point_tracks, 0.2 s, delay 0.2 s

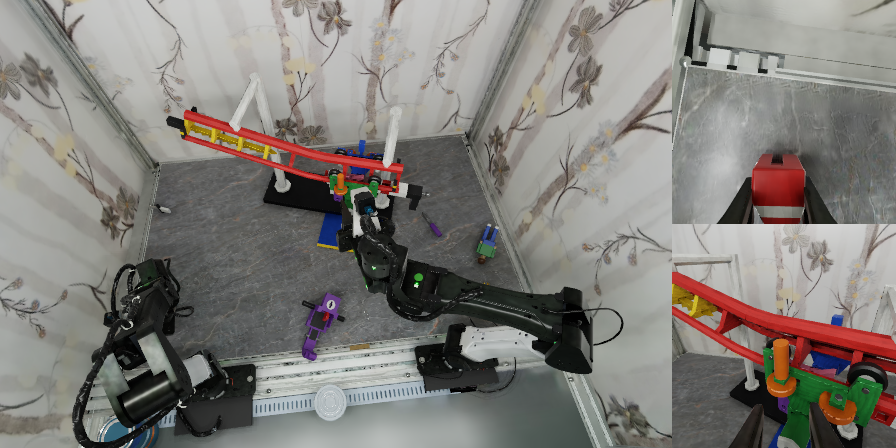R 31 -41 731, -28 -79 54, 96 -26 12, 30. L -473 270 923, -47 53 71, -21 -85 49, 32. Camera 961, -2 -51 -86
0: (370.5, 252.3, 0.666)
1: (339.6, 207.3, 0.728)
2: (362.5, 201.2, 0.734)
10: (161.7, 310.6, 0.837)
11: (157.0, 316.9, 0.935)
12: (156.2, 336.4, 0.910)

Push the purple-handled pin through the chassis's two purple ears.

0: (388.2, 266.1, 0.640)
1: (361.2, 222.9, 0.724)
2: (388.1, 220.6, 0.729)
10: (157.0, 307.4, 0.817)
11: (152.6, 317.0, 0.911)
12: (152.0, 331.0, 0.894)
